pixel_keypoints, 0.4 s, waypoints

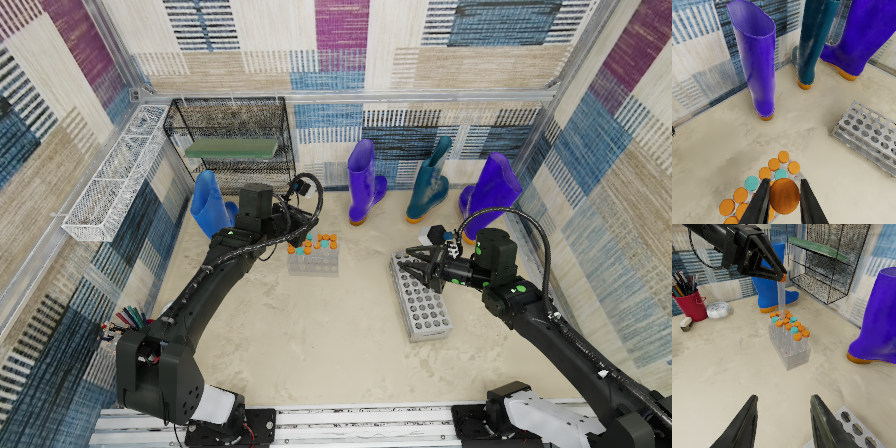R 164 79 748, -83 -16 53, 48 -69 54, 39. L -61 -13 808, 62 -18 77, 73 50 -47, 20. Camera 889, -1 -62 -78

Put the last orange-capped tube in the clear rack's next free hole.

R626570500566568498576535503 L439507507481499508472489504
